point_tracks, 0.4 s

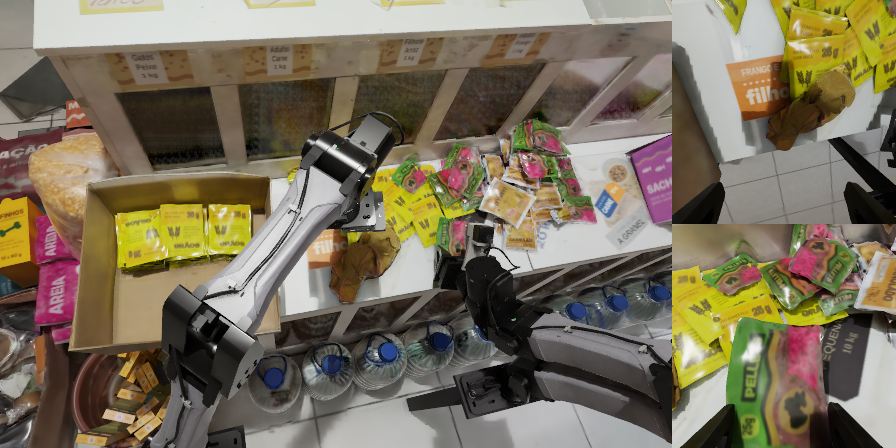R 254 58 860, -8 -55 83, 99 7 14, 65. L 13 1 708, 4 30 95, 100 -8 -2, 88. Camera 815, 11 -45 -89
0: (475.1, 289.4, 0.760)
1: (435.5, 250.0, 0.854)
2: (473.2, 252.4, 0.866)
10: (341.3, 200.2, 0.594)
11: (374.0, 222.1, 0.707)
12: (313.0, 227.0, 0.709)

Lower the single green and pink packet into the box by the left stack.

0: (465.8, 304.5, 0.716)
1: (431.8, 254.0, 0.802)
2: (472.4, 253.9, 0.802)
10: (349.0, 199.6, 0.587)
11: (375.6, 212.6, 0.708)
12: (314.7, 223.1, 0.701)
